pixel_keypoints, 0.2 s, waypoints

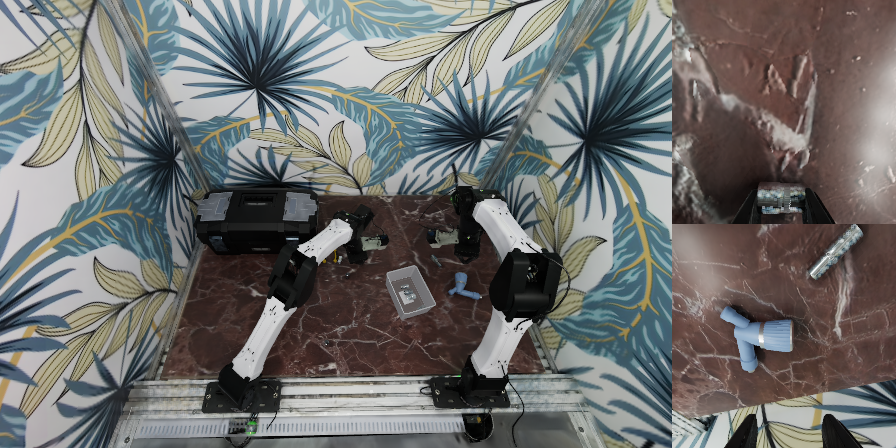R 407 100 877, 24 66 71, 33 -75 58, 38. L 85 127 1009, 24 55 80, 19 78 -59, 25. Camera 896, 1 -61 -79

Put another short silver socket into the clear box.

R632511500628560497629534503 L519521463526552470524540464
